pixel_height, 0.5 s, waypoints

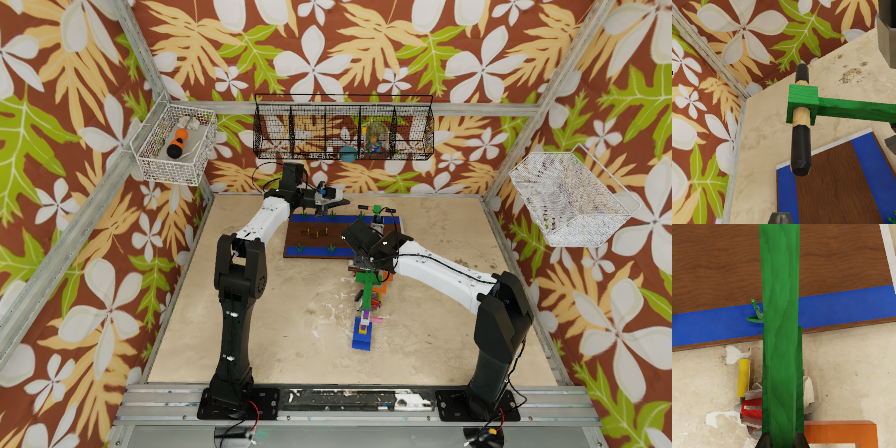R 112 730 471, 8 82 57, 99 2 -15, 9. L 37 648 612, 97 22 7, -5 52 -85, 0. Camera 874, 1 78 63, 100 -1 0

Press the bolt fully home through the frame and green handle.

R371256145500500500491 L348206223496505498500
